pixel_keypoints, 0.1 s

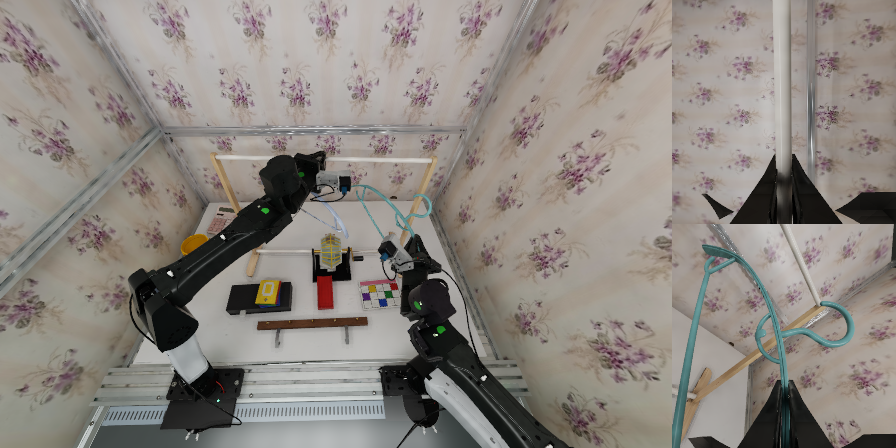R 210 40 572, 21 -83 51, 55 -33 -77, 7. L -39 -185 595, 39 -75 53, -1 58 82, 11. Camera 791, 1 -64 -77

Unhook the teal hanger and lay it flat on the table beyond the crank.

R578589500576524495583522505 L459431490477391481477382496
